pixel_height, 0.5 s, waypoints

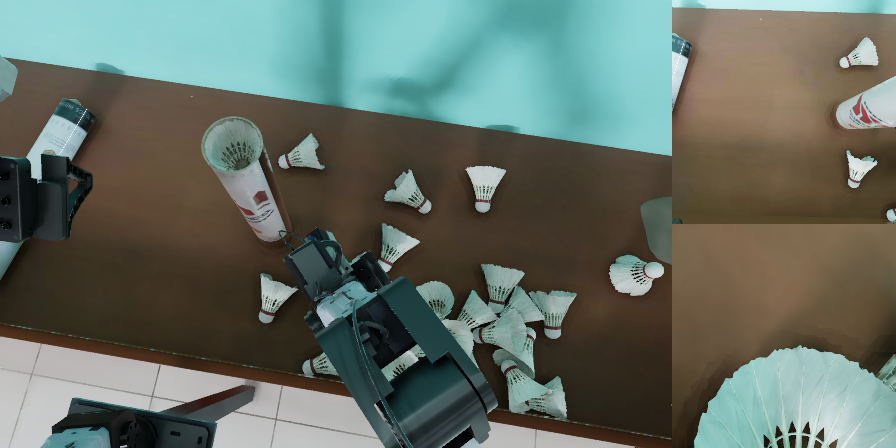R 46 858 132, 28 89 37, 76 -44 48, 71. L -279 423 160, 8 87 49, 99 -1 -15, 92. Camera 887, 0 97 26, 100 0 0

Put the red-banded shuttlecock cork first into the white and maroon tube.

R361272026501500500495 L035176464
